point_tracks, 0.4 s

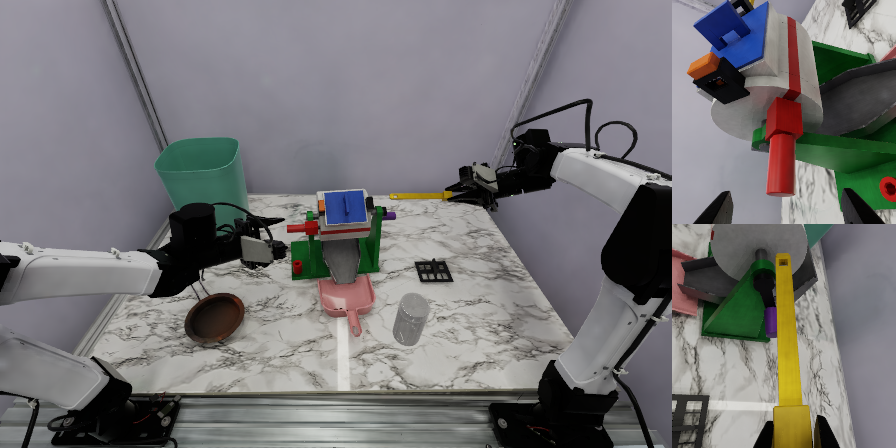R 286 -72 712, -81 17 57, 2 -95 32, 20. L -127 24 661, 78 -20 59, 6 97 25, 61. Camera 636, 1 -77 -64
0: (508.0, 182.6, 0.644)
1: (453.1, 202.3, 0.706)
2: (451.4, 187.4, 0.719)
10: (228.1, 247.6, 0.591)
11: (282.6, 251.0, 0.671)
12: (278.7, 217.2, 0.651)

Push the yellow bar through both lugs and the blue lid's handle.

0: (504.7, 187.1, 0.616)
1: (447.0, 203.0, 0.678)
2: (445.9, 194.9, 0.682)
10: (228.1, 247.6, 0.591)
11: (282.6, 250.7, 0.671)
12: (278.7, 217.3, 0.651)
